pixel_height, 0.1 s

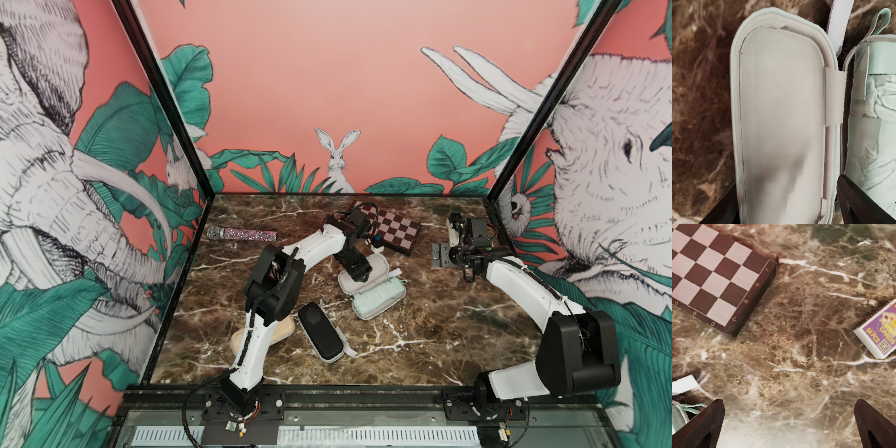R 356 762 511, 4 80 60, 100 -7 3, 92. L 87 842 487, 32 95 3, 50 -15 -85, 64. Camera 894, 1 78 63, 100 -2 0

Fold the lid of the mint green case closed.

R449250136505500499501 L366272081503498497501
